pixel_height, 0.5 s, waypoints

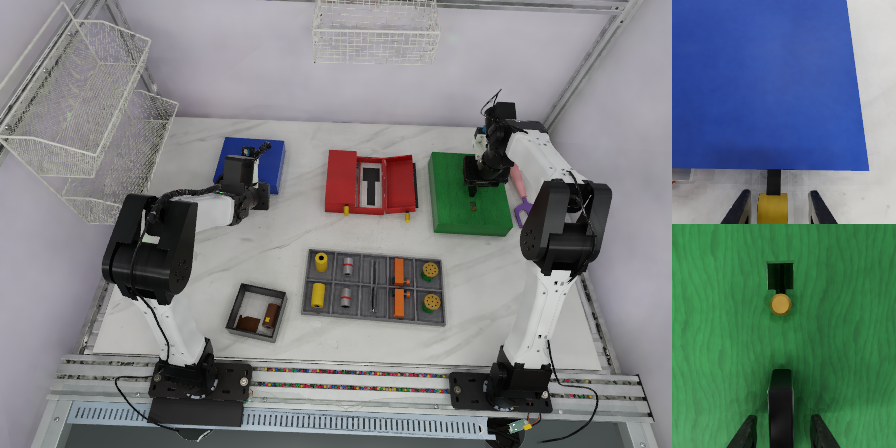R 371 781 589, 1 97 25, 100 1 -5, 31. L -190 810 574, 4 73 68, 100 0 -5, 32. Camera 853, 2 86 51, 100 -2 0

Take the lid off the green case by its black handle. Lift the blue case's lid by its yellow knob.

R473184070500500500489 L255192041500500501491
